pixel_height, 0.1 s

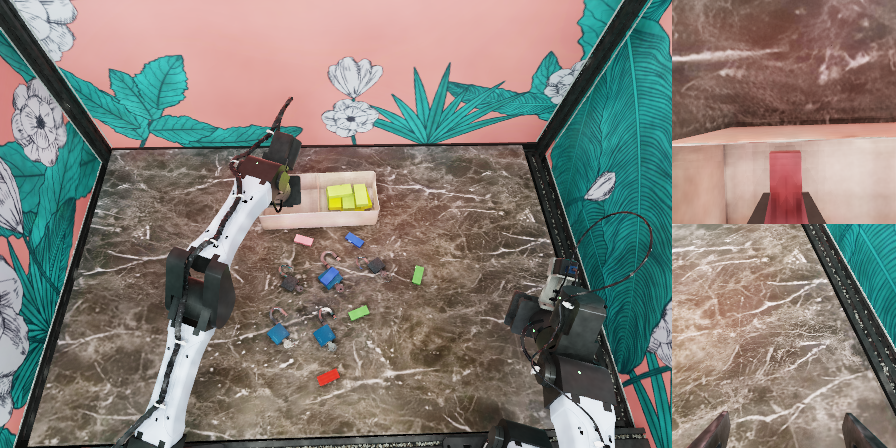R 378 783 279, 20 67 71, 96 0 -27, 68. L -128 877 574, -3 91 41, 100 1 4, 18. Camera 920, 0 87 49, 100 0 0

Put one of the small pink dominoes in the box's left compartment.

R535301137500500500500 L281197044500500500513
